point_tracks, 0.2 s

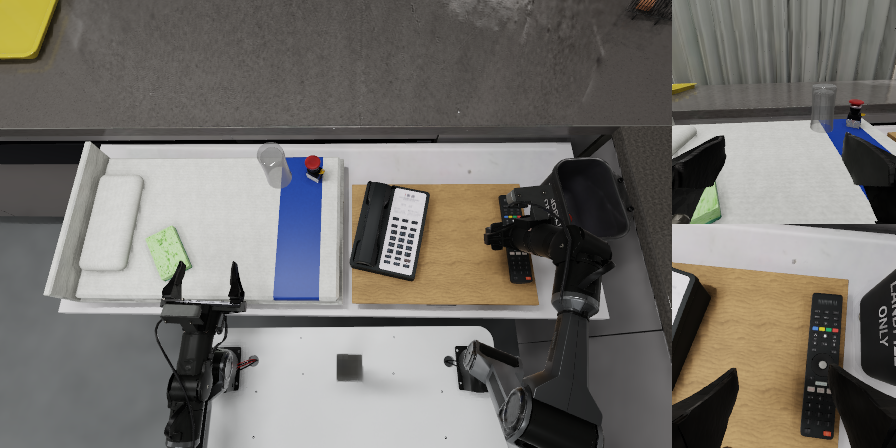R 360 12 781, -3 -12 99, 99 -13 1, 76. L -260 88 768, 3 -95 30, 100 3 -1, 99. Camera 933, -4 -33 -94
0: (542.4, 239.0, 0.662)
1: (486.5, 232.9, 0.781)
2: (532.1, 226.9, 0.782)
10: (200.3, 328.0, 0.731)
11: (237.3, 267.8, 0.767)
12: (179.3, 266.3, 0.768)

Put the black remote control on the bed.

0: (557.4, 256.8, 0.692)
1: (503.7, 247.4, 0.813)
2: (548.9, 246.7, 0.810)
